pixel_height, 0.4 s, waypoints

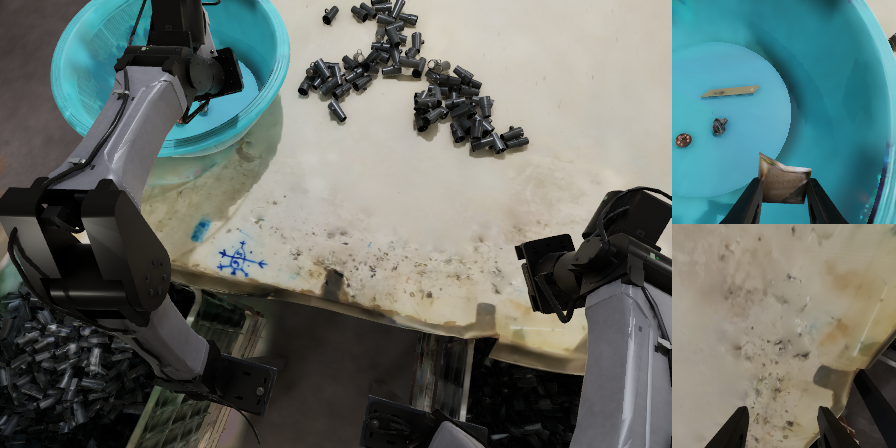R 318 573 114, 14 97 20, 21 17 -96, 50. L -207 534 474, 2 76 65, 97 -16 16, 33. Camera 700, 0 94 33, 100 0 0

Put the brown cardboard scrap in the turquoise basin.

R531274128500500500501 L222084086483493500495
